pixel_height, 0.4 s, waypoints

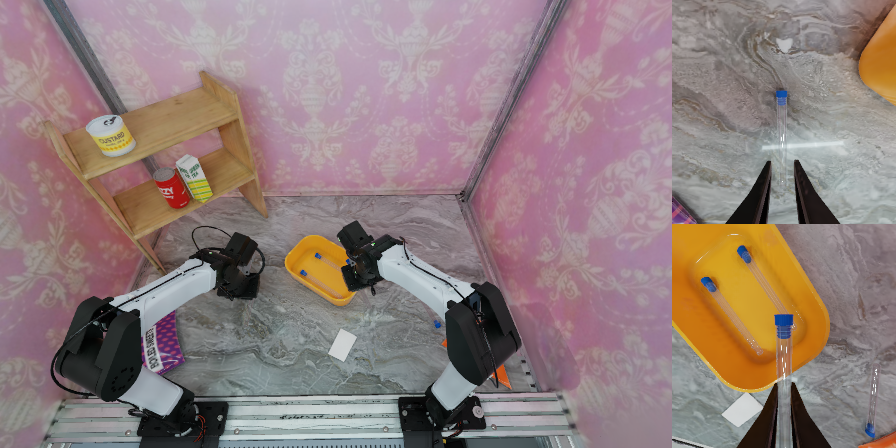R 60 765 424, -10 96 28, 94 -1 35, 12. L -256 802 410, 1 97 26, 100 0 -5, 23. Camera 870, 0 77 64, 100 0 0

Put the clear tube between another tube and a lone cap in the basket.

R328262092507434505488 L248292068500500501499
